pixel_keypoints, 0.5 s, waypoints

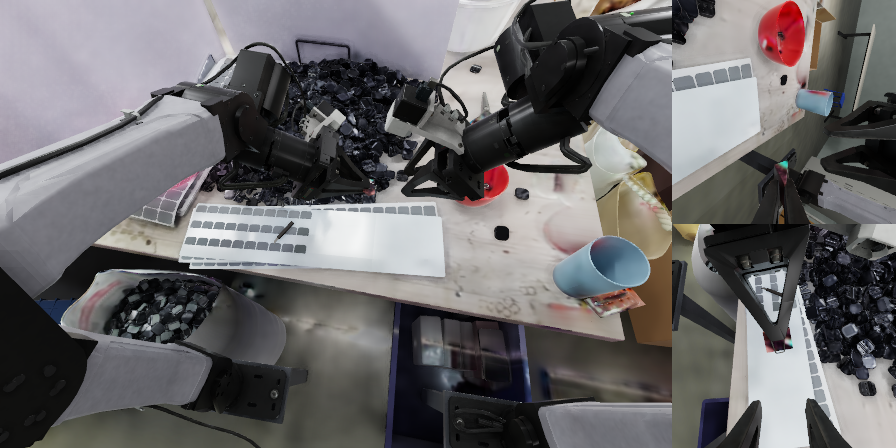R 108 -64 421, -61 26 75, 23 -84 48, 34. L 36 -61 444, 88 26 39, 46 -35 -81, 5. Camera 553, -8 -44 -90

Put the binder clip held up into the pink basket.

R667358580591437598611424588 L380354495455411565448416549
